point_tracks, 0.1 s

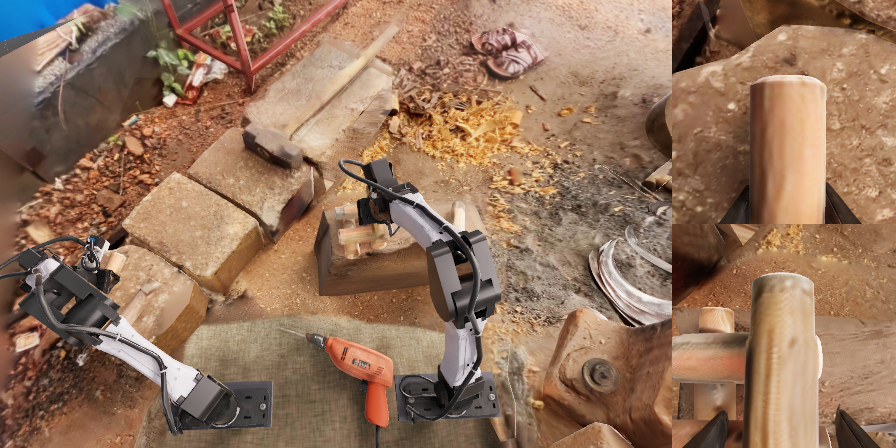R 107 -28 1074, -4 7 100, 99 -11 5, 66. L -625 149 1125, 10 7 99, 99 12 -10, 40. Camera 1310, -1 -48 -88
0: (383.9, 208.3, 0.955)
1: (360.6, 215.3, 1.073)
2: (392.9, 211.6, 1.076)
10: (76.7, 281.5, 1.006)
11: (118.6, 279.8, 1.122)
12: (98.1, 276.9, 1.128)

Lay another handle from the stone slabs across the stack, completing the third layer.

0: (384.1, 205.9, 0.947)
1: (360.5, 213.0, 1.065)
2: (393.2, 209.3, 1.069)
10: (73.7, 281.3, 0.996)
11: (109.5, 278.3, 1.114)
12: (102.6, 277.3, 1.116)
